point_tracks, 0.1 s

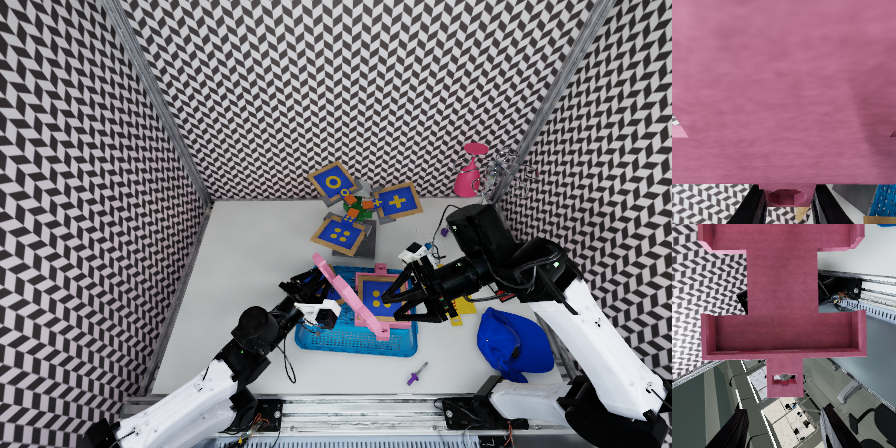R 102 143 528, -87 46 21, 49 70 52, 51. L -27 114 688, 66 -68 33, 47 71 52, 32. Camera 905, -1 -63 -78
0: (460.5, 277.2, 0.503)
1: (386.5, 294.2, 0.509)
2: (402.6, 317.3, 0.546)
10: (286.5, 315.6, 0.648)
11: (329.6, 281.3, 0.701)
12: (318.4, 267.1, 0.674)

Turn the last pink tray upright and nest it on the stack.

0: (451.1, 282.3, 0.507)
1: (377.6, 298.8, 0.513)
2: (394.4, 321.7, 0.550)
10: (286.5, 315.4, 0.648)
11: (326.1, 276.9, 0.694)
12: (321.8, 271.4, 0.683)
